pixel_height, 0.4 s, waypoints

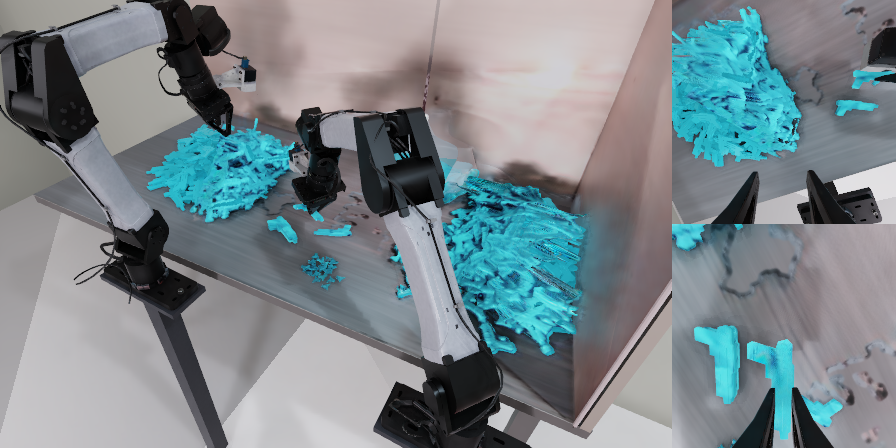R -50 544 755, -17 94 29, 85 0 52, 16. L -249 373 821, 15 95 29, 61 15 -78, 42. Camera 602, 0 62 79, 100 0 0

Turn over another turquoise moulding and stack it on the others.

R295215052500500501492 L221126229500500500501
